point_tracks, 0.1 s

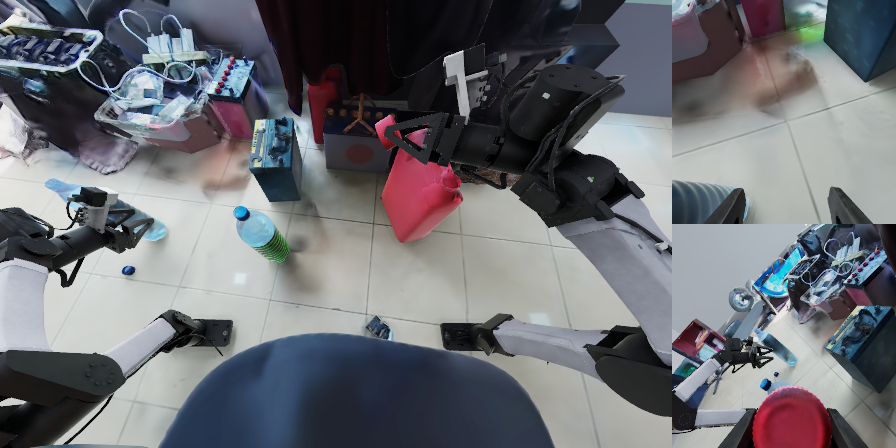R 96 -150 357, -91 -30 27, 37 -37 85, 47. L -504 -17 566, 28 -47 83, 91 42 -6, 56. Camera 725, -1 -38 -92
0: (476.7, 146.0, 0.325)
1: (392.5, 131.2, 0.329)
2: (398.6, 130.7, 0.386)
10: (80.3, 242.9, 0.466)
11: (151.3, 223.5, 0.563)
12: (126.1, 211.1, 0.568)

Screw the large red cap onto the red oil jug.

0: (506.5, 150.5, 0.317)
1: (416.0, 146.7, 0.337)
2: (422.0, 139.9, 0.387)
10: (81.3, 257.6, 0.483)
11: (149.1, 237.0, 0.585)
12: (125.3, 228.7, 0.592)
